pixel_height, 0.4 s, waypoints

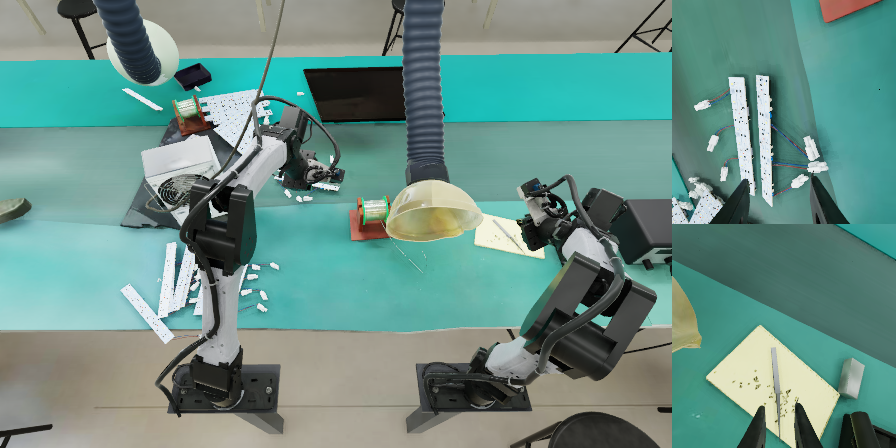R 436 718 494, -10 66 74, 90 -26 35, 17. L -78 745 645, 24 91 34, -21 39 -90, 38. Camera 842, -1 83 56, 100 1 0

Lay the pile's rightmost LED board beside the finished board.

done
